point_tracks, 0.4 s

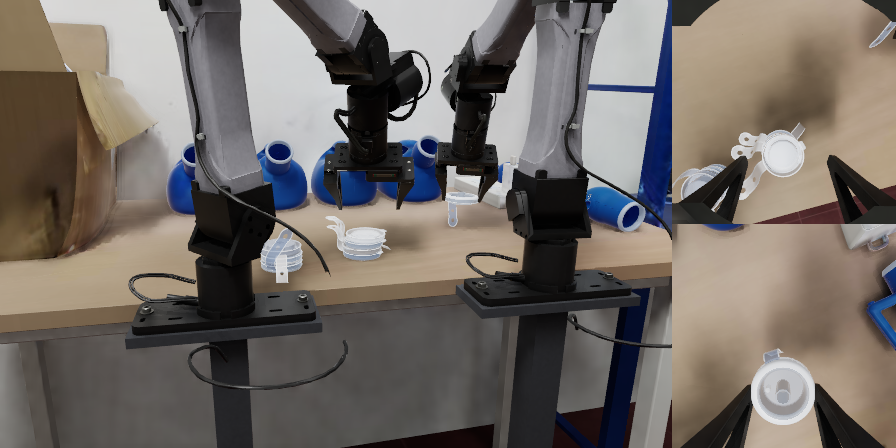R 233 -56 982, 3 79 61, 99 7 -14, 61. L 53 -38 849, 5 76 65, 100 0 -8, 89. Camera 276, 0 -96 -26
0: (469.8, 135.9, 0.909)
1: (439.6, 192.4, 0.988)
2: (484.3, 195.0, 0.977)
10: (368.2, 135.7, 0.771)
11: (403.5, 200.4, 0.844)
12: (335.3, 200.6, 0.853)

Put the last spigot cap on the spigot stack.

0: (455.8, 115.8, 0.910)
1: (419.2, 174.4, 0.971)
2: (456.1, 185.7, 0.953)
10: (334.3, 118.3, 0.774)
11: (388.2, 171.8, 0.845)
12: (322.3, 190.9, 0.857)
